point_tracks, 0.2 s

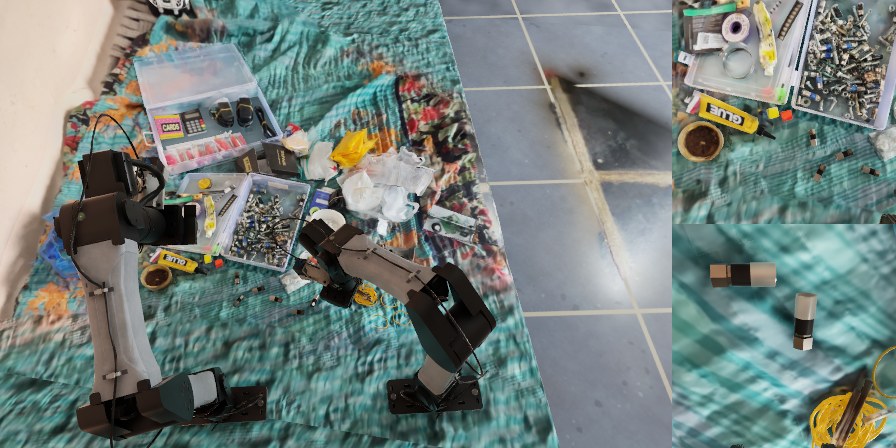R 16 164 949, 3 51 86, 40 -80 46, 34. L -308 6 762, -1 4 100, 100 -4 2, 92. Camera 975, -2 -50 -87
0: (342.3, 274.4, 0.846)
1: (338.4, 305.9, 0.936)
2: (347.6, 285.2, 0.961)
10: (139.1, 224.7, 0.642)
11: (199.6, 226.1, 0.763)
12: (138.5, 228.4, 0.761)

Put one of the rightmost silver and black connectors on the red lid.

0: (333.8, 274.8, 0.874)
1: (330.5, 305.1, 0.965)
2: (340.0, 285.2, 0.990)
